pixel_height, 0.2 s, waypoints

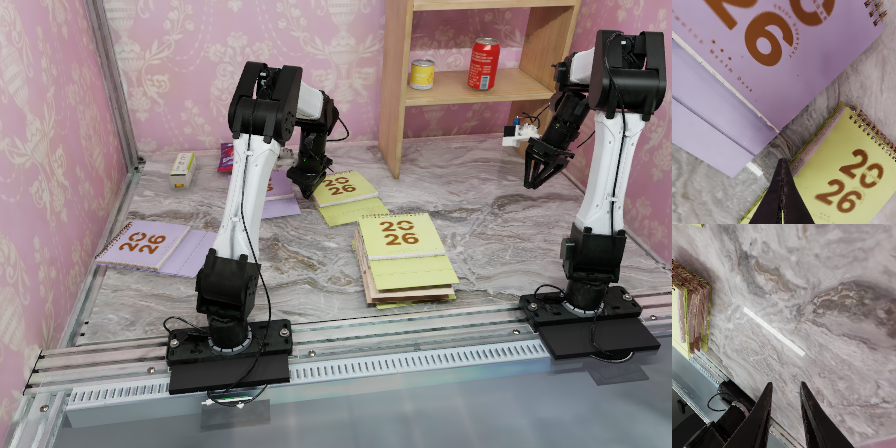R 425 550 998, -35 92 -15, 72 37 59, 29. L -68 630 1084, -12 96 25, 50 -16 85, 0. Camera 657, 0 55 83, 100 0 0

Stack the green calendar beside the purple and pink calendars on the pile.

R533182107 L307198018498501501500
